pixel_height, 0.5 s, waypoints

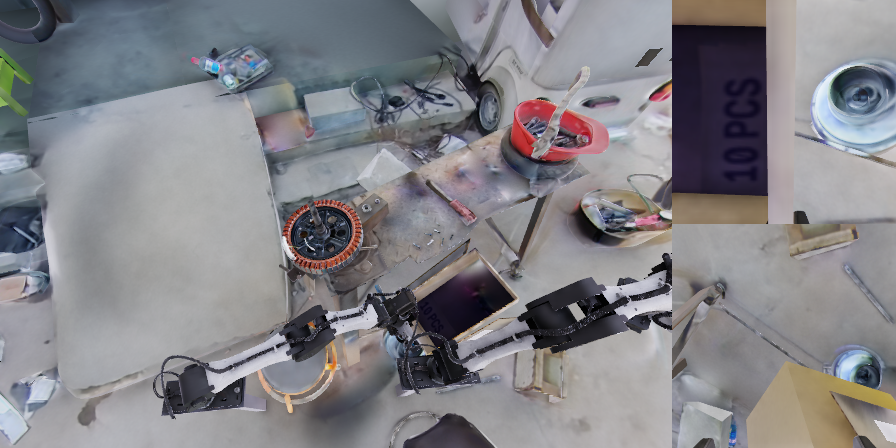R 680 824 241, 21 97 13, -51 22 -83, 63. L 232 1172 291, 58 82 -1, -74 52 -42, 6. Camera 1529, -2 86 52, 100 2 0

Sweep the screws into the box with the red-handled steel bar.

R594284695504503505501 L407327387480486512494
